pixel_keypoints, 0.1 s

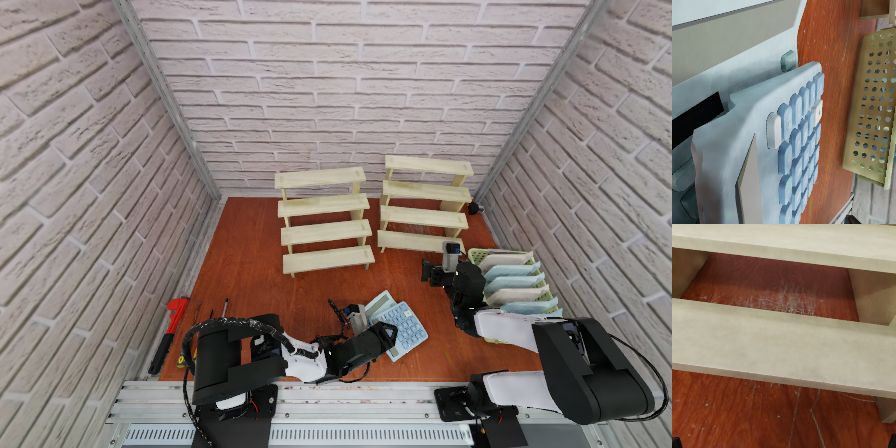R 334 119 816, 0 -47 88, 100 -4 -2, 91. L 148 314 712, 73 -5 69, 48 -67 -56, 59. Camera 799, 1 -63 -78

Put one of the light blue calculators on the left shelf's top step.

L525687503560654506545669500
